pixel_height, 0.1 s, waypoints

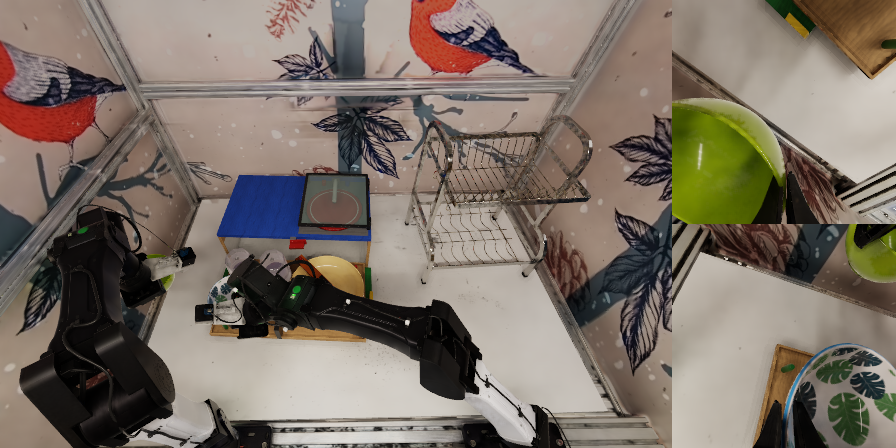R -238 648 267, -73 68 9, -15 -29 95, 7. L -419 618 318, -12 98 16, 58 20 -79, 4. Camera 797, -1 77 64, 100 1 0

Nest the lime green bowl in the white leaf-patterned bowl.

R234320136498500499493 L153292180501499500496
